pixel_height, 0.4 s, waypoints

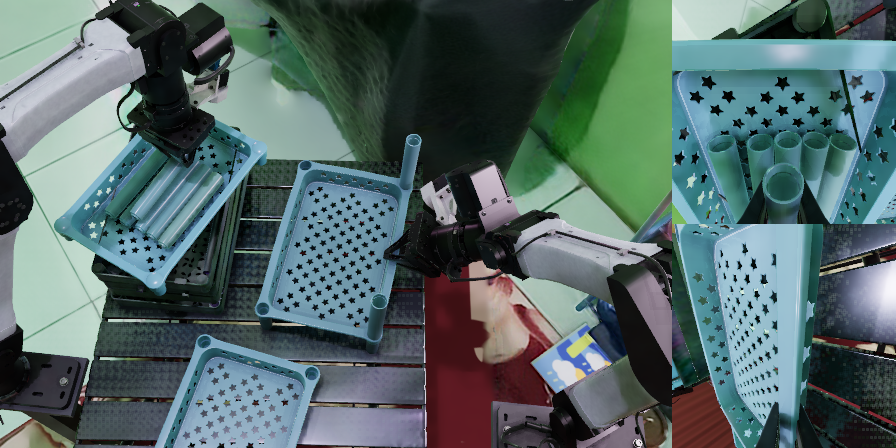R 90 922 440, -70 69 17, 67 72 -15, 11. L -219 834 555, -3 100 -6, 86 0 -52, 20. Camera 988, 0 88 47, 100 0 0

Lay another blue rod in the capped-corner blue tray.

R402271045491501491489 L178164142494500505480
